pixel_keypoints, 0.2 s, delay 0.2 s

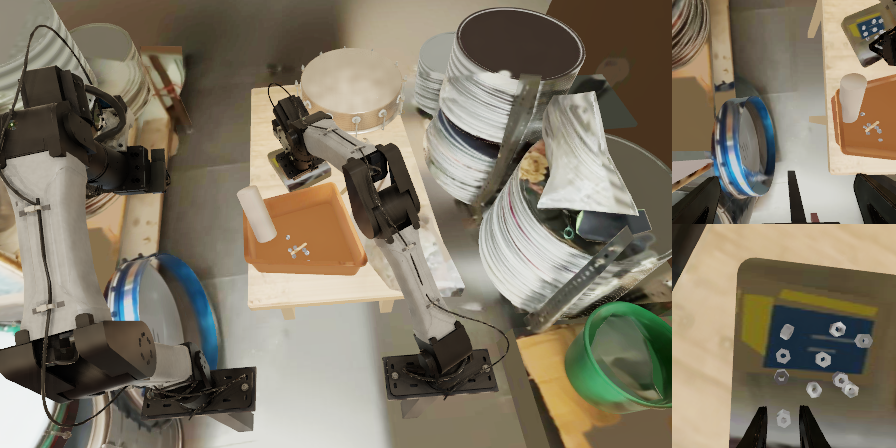R -100 -136 1037, -21 20 96, 83 -47 28, 23. L -328 -70 679, -1 9 100, 100 -8 2, 92. Camera 833, -1 -54 -84

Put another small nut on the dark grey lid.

R468390494451422493469409496 L262412500337433500270441500
